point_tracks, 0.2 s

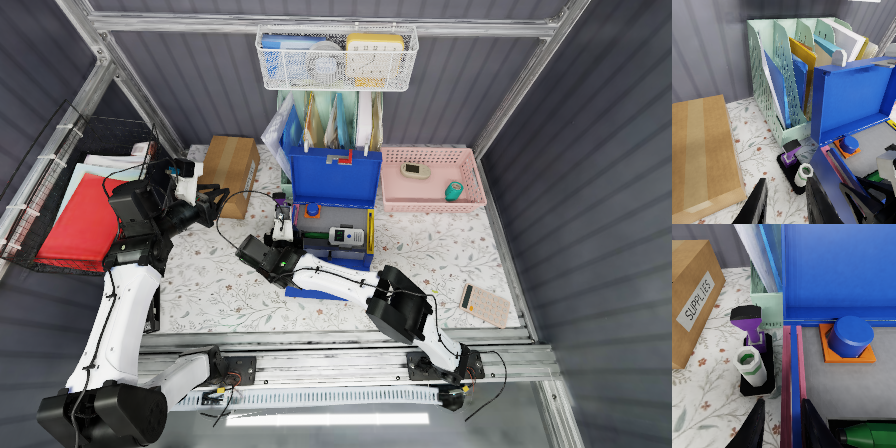R -136 12 807, 3 -55 83, 100 8 2, 25. L -279 -80 671, 46 -55 70, 88 37 -28, 29. Camera 850, 1 -46 -89
0: (280.9, 254.8, 0.707)
1: (281.1, 227.5, 0.806)
2: (296.8, 228.7, 0.807)
10: (177.5, 217.4, 0.587)
11: (228.0, 194.2, 0.664)
12: (212.2, 187.2, 0.678)

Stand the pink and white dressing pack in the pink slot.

0: (281.2, 253.6, 0.670)
1: (281.3, 225.3, 0.771)
2: (298.0, 226.1, 0.770)
10: (177.5, 217.4, 0.587)
11: (228.5, 194.4, 0.664)
12: (211.8, 187.0, 0.679)
